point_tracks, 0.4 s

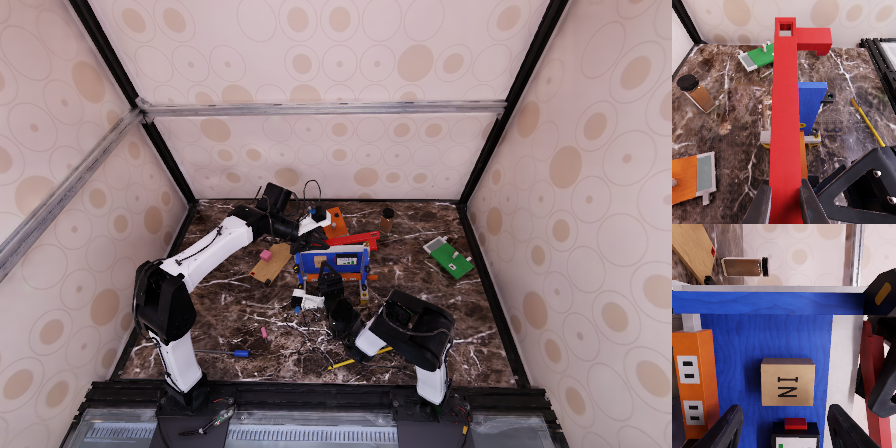R -32 141 845, -26 -74 62, -1 -64 -77, 60. L -32 53 807, 85 33 42, 2 77 -64, 20. Camera 885, -1 -64 -77
0: (336.0, 309.4, 0.771)
1: (325.7, 278.6, 0.876)
2: (324.8, 264.6, 0.814)
10: (285.2, 229.2, 0.757)
11: (324.4, 248.8, 0.795)
12: (324.5, 237.3, 0.820)

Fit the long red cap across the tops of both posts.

0: (333.3, 303.0, 0.780)
1: (322.7, 273.4, 0.885)
2: (321.7, 259.2, 0.823)
10: (285.2, 229.2, 0.757)
11: (324.4, 245.9, 0.801)
12: (324.5, 240.1, 0.814)
